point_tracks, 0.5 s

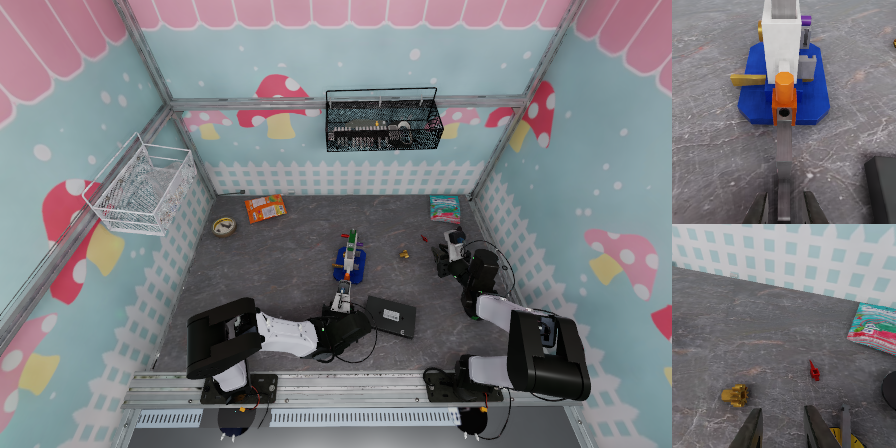R 333 81 898, -30 -50 81, 94 -29 17, 27. L 23 237 856, 16 -35 92, 98 15 -11, 22. Camera 876, 0 -63 -78
0: (463.0, 272.4, 0.800)
1: (431.8, 251.0, 0.894)
2: (444.5, 246.6, 0.902)
10: (337.5, 326.9, 0.745)
11: (350.0, 301.3, 0.854)
12: (336.9, 299.0, 0.858)

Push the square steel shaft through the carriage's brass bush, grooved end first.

0: (469.8, 286.3, 0.811)
1: (443.4, 265.9, 0.920)
2: (457.5, 264.0, 0.922)
10: (337.5, 326.8, 0.745)
11: (350.0, 301.4, 0.854)
12: (336.8, 299.0, 0.858)
